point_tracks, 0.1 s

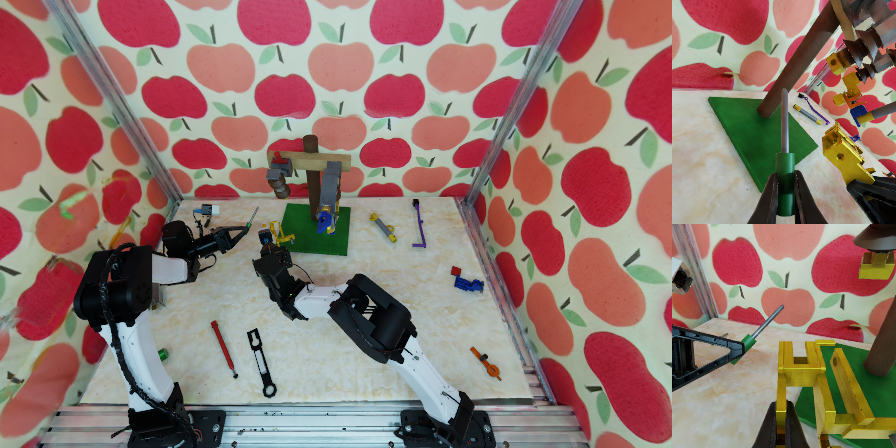R -201 58 830, -34 -61 71, 94 -26 23, 6. L -287 19 868, 82 -39 42, 50 14 -85, 13. Camera 798, 0 -65 -76
0: (275.7, 273.8, 0.744)
1: (263.6, 244.9, 0.826)
2: (272.3, 242.5, 0.833)
10: (203.9, 246.4, 0.818)
11: (244.6, 231.0, 0.854)
12: (242.1, 229.3, 0.883)

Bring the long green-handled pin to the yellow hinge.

0: (268.1, 271.1, 0.737)
1: (266.0, 234.3, 0.809)
2: (273.0, 233.8, 0.810)
10: (203.7, 247.1, 0.810)
11: (244.8, 232.5, 0.846)
12: (243.7, 230.9, 0.863)
